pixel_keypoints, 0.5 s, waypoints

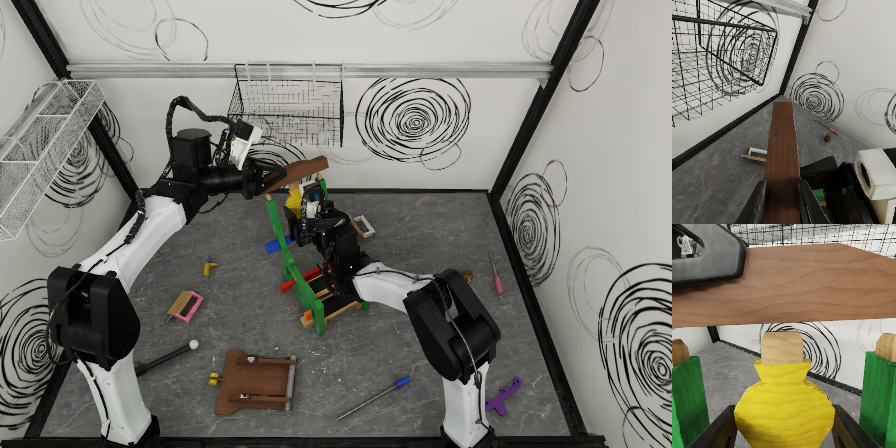R -83 -42 894, -51 -63 59, 86 -37 34, 63. L -125 -113 836, 87 -18 46, 49 45 -75, 24. Camera 897, 1 -64 -77

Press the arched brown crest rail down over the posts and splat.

R490523500450481501479464499 L389441510446434522442429500
